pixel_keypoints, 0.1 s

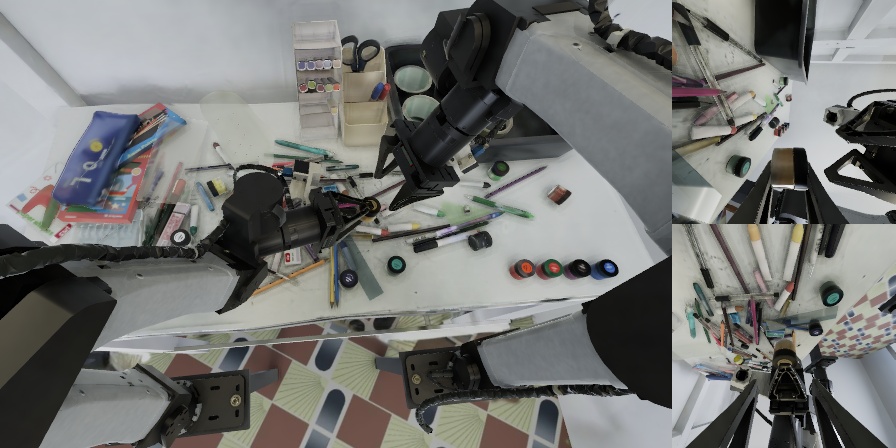R 79 -53 461, -45 49 75, 32 87 -38, 55. L 44 -20 501, 90 -23 38, 23 -48 -84, 29. Camera 564, 3 -40 -92

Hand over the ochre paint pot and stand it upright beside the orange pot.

R602376531538425526558489525 L457508497530471503522492492
